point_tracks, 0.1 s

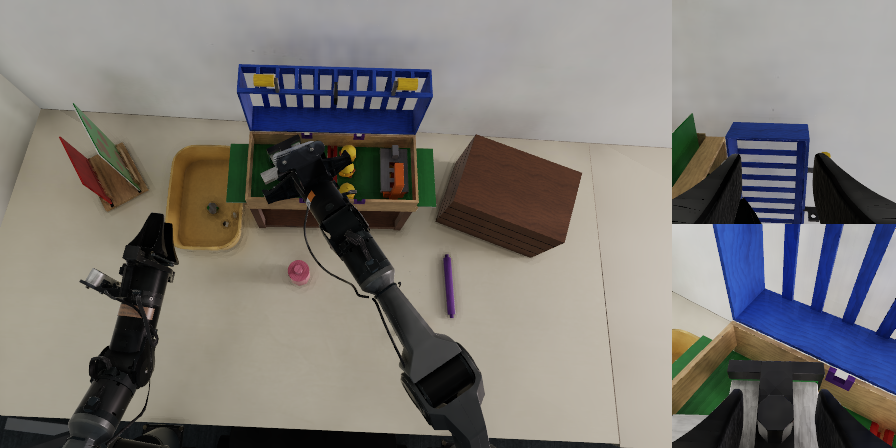R -79 -125 826, -42 -60 68, 88 -45 15, 39. L -281 -1 716, 11 -94 32, 4 -32 -95, 37. Camera 1002, 3 -28 -96
0: (318.9, 192.2, 0.744)
1: (279.0, 163.6, 0.821)
2: (307.8, 150.0, 0.830)
10: (142.9, 297.6, 0.677)
11: (155.6, 217.7, 0.689)
12: (167.3, 229.2, 0.743)

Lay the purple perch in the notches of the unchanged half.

0: (320.1, 195.3, 0.735)
1: (279.3, 166.3, 0.813)
2: (308.7, 152.4, 0.822)
10: (142.9, 297.6, 0.677)
11: (155.4, 217.6, 0.688)
12: (167.4, 229.3, 0.743)
